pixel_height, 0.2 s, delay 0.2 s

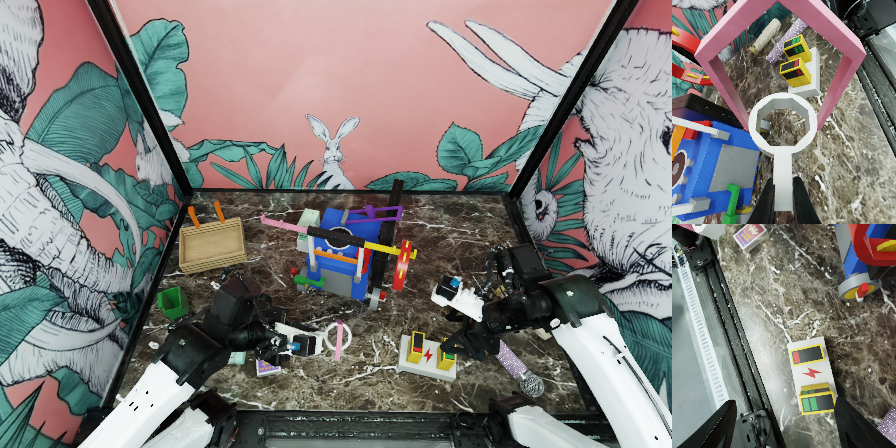R 228 659 265, -58 81 8, 40 19 90, 70. L -47 672 266, 81 55 23, -10 50 -86, 12. Camera 888, 0 77 63, 100 -1 0

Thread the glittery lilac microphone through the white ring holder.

R462337218478540503501 L294338202467472522488
